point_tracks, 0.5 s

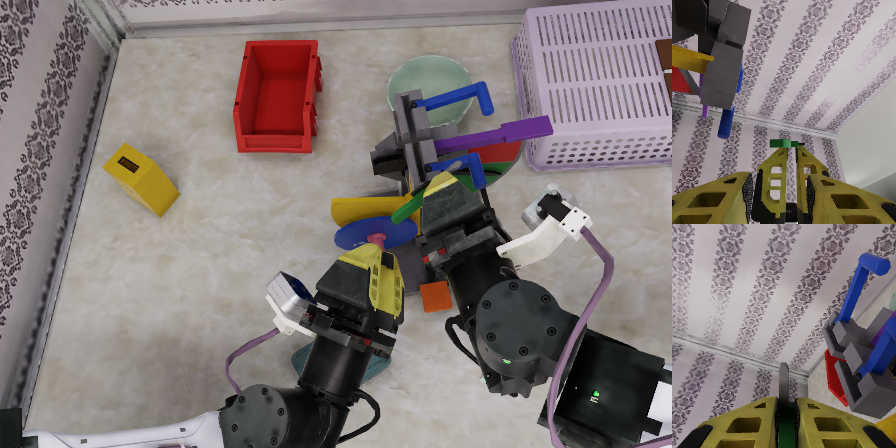R 104 -35 585, -24 -85 48, 49 32 81, 8. L 42 35 607, 38 -92 13, -50 -32 -81, 27. Camera 853, -13 -40 -91
0: (491.1, 301.8, 0.528)
1: (440.7, 181.1, 0.573)
2: (451.1, 192.0, 0.596)
10: (332.6, 375.6, 0.591)
11: (367.8, 252.7, 0.588)
12: (389.1, 265.8, 0.626)

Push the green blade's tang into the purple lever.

0: (491.2, 301.8, 0.527)
1: (442.3, 182.7, 0.577)
2: (449.7, 190.4, 0.593)
10: (337.3, 377.2, 0.590)
11: (376.0, 255.0, 0.587)
12: (395.7, 268.4, 0.625)
